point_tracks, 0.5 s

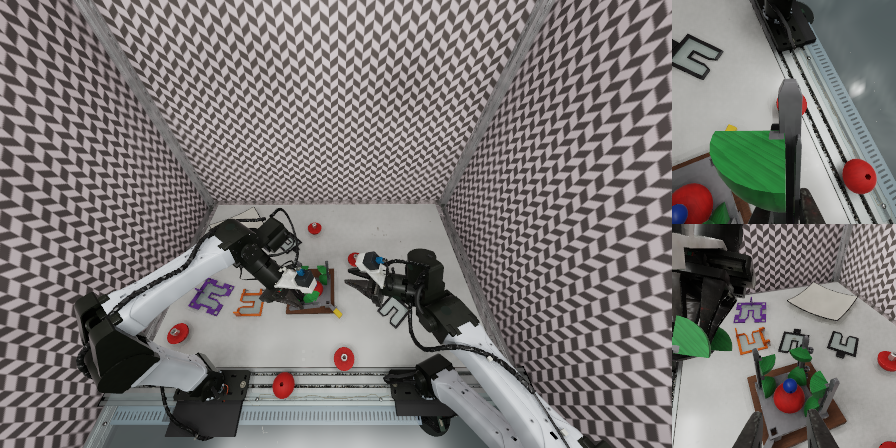R 38 138 576, -90 -8 43, 34 -74 58, 25. L -90 202 564, 62 73 31, -37 61 -70, 14. Camera 799, -1 -63 -77
0: (397.4, 286.0, 0.524)
1: (348.0, 284.6, 0.563)
2: (353.2, 269.3, 0.589)
10: (267.6, 271.8, 0.527)
11: (297.6, 308.3, 0.553)
12: (304.0, 296.9, 0.576)

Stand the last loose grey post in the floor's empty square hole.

0: (397.9, 286.5, 0.496)
1: (345.8, 282.8, 0.535)
2: (352.0, 267.0, 0.561)
10: (274.5, 254.7, 0.553)
11: (310.3, 283.8, 0.577)
12: (313.6, 277.2, 0.588)
